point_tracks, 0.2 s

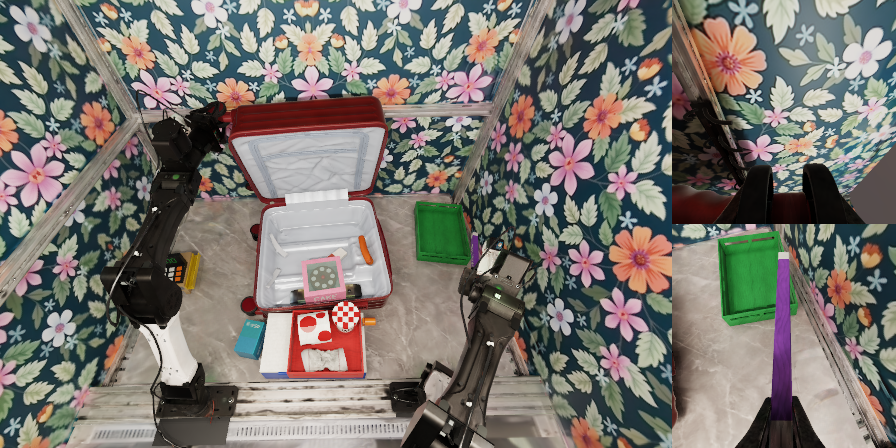R 364 141 757, 24 -5 97, 94 25 -22, 14. L -310 -294 772, 26 -84 48, -1 -50 -87, 46. Camera 897, -2 -64 -77
0: (488.1, 290.8, 0.641)
1: (469.2, 276.2, 0.761)
2: (482.8, 279.9, 0.753)
10: (197.0, 145.4, 0.714)
11: (214.5, 102.6, 0.743)
12: (223.3, 123.1, 0.800)

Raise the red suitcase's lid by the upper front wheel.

0: (488.1, 290.8, 0.641)
1: (472.0, 277.0, 0.759)
2: (480.1, 279.2, 0.755)
10: (197.9, 142.4, 0.713)
11: (214.5, 100.1, 0.742)
12: (223.4, 117.4, 0.791)
